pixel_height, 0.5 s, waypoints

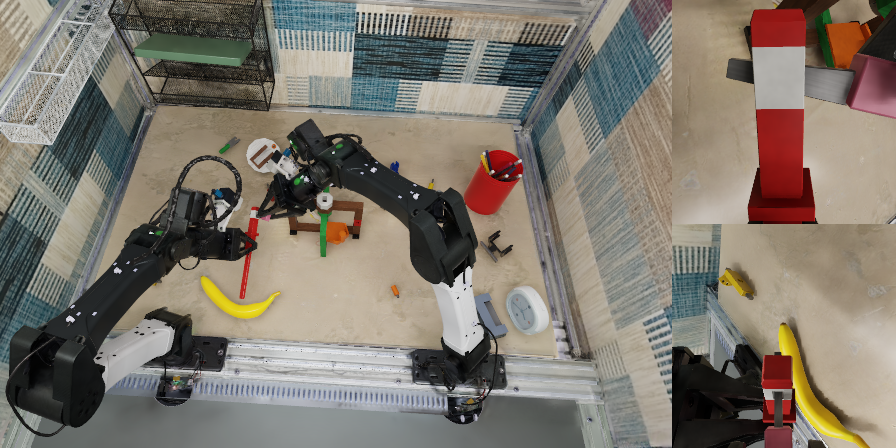R -131 772 465, -75 63 -21, 59 78 21, 27. L -175 818 408, 61 73 32, 79 -53 -30, 14. Camera 946, 2 87 49, 100 -2 0

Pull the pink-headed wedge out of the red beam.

R268213173500500500473 L249245127500500500486
